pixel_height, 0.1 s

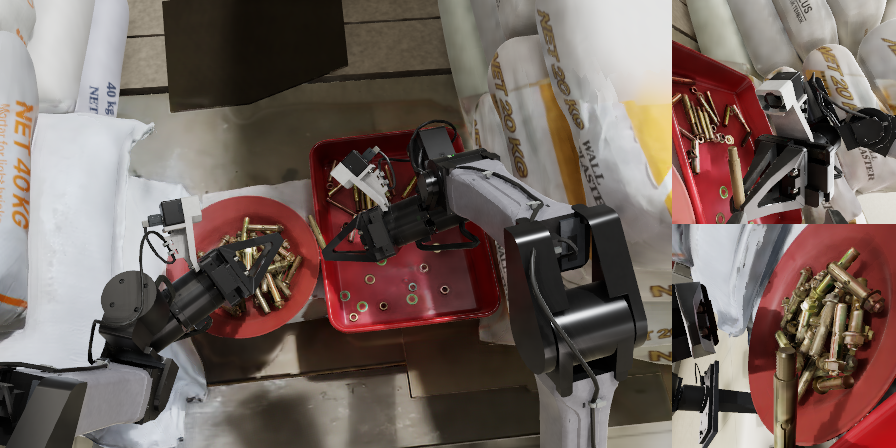R -17 749 325, -91 34 -23, 19 84 51, 8. L -96 685 308, 76 5 65, 34 -88 -34, 40. Camera 934, -1 90 44, 100 2 0

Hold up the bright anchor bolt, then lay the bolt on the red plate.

R317242230499499519492 L268243249500500500499
